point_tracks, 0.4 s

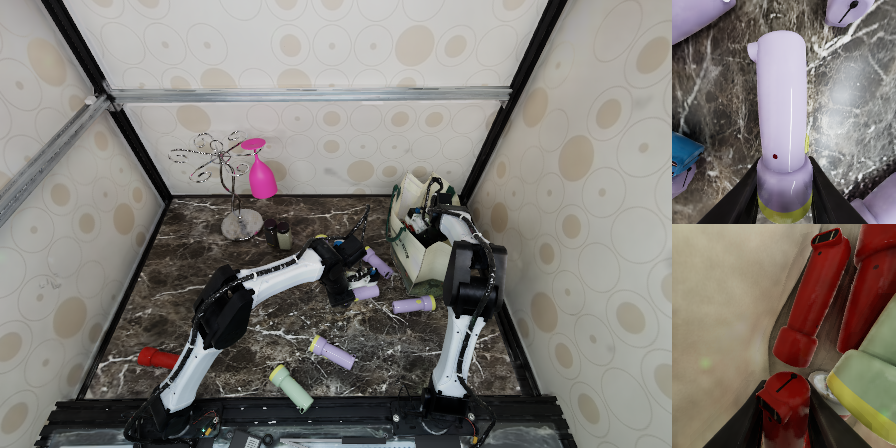R 236 88 997, -33 43 84, 93 0 36, 37. L 22 214 905, 22 59 78, 24 74 -63, 44. Camera 878, 1 -64 -77
0: (431.7, 236.8, 0.896)
1: (402.0, 251.9, 0.987)
2: (417.2, 251.2, 1.008)
10: (334.6, 279.1, 0.812)
11: (346.6, 307.8, 0.885)
12: (340.9, 288.1, 0.925)

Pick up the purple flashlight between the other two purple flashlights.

0: (431.5, 237.1, 0.897)
1: (399.3, 252.6, 0.982)
2: (418.3, 252.3, 1.009)
10: (323.1, 266.3, 0.763)
11: (348.8, 288.5, 0.839)
12: (340.2, 275.3, 0.870)
